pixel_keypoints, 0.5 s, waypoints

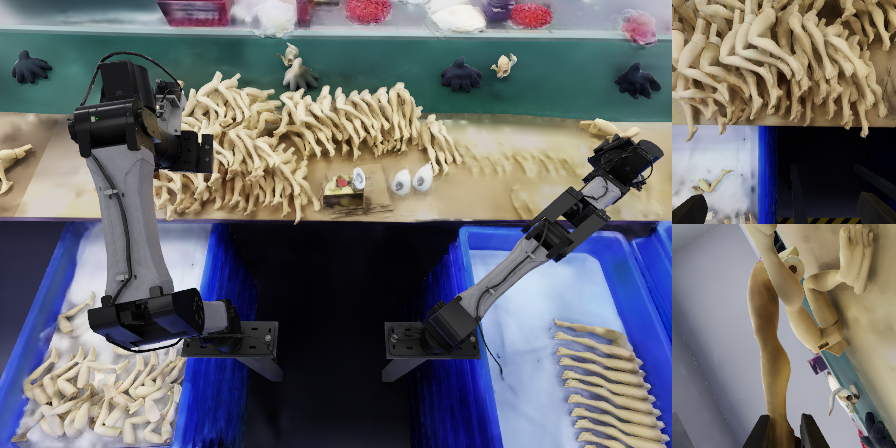R 755 -227 1014, 42 -67 61, -52 38 77, 20. L -284 -124 703, -1 -2 100, 100 1 2, 92. Camera 884, 1 -46 -89

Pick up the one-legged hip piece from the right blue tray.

R735458447725405462717413447 L321384500
